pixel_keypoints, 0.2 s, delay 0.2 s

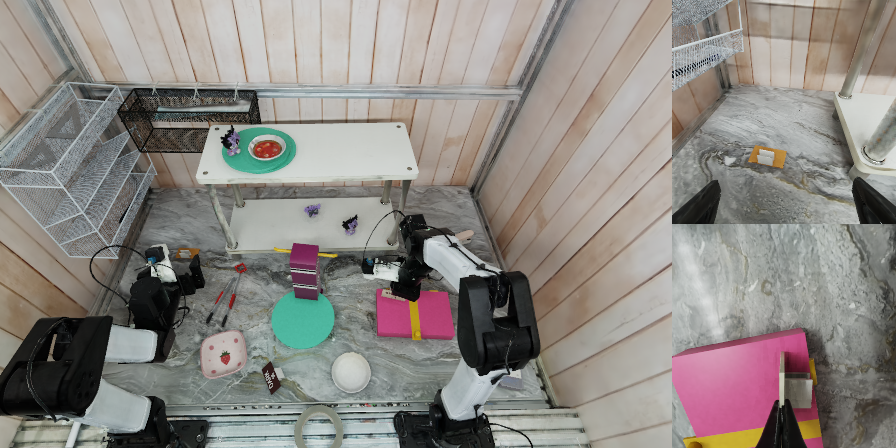R 156 177 908, -21 58 79, 24 -75 62, 2. L -405 98 889, -14 -62 77, 99 -14 6, 93. Camera 882, 1 -63 -78

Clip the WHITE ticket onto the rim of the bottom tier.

R572573455555612459555606455 L332612500365552500320562500
